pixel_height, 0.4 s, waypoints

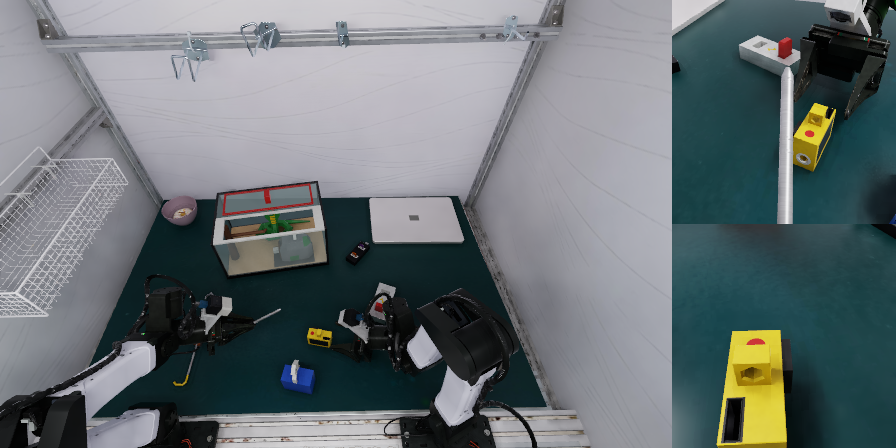R -12 819 347, -91 35 20, 22 2 98, 63. L -225 731 339, 93 26 25, 26 0 -96, 16. Camera 856, -1 74 67, 100 2 0

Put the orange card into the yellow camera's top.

R347318092501496499460 L248325125500501499484
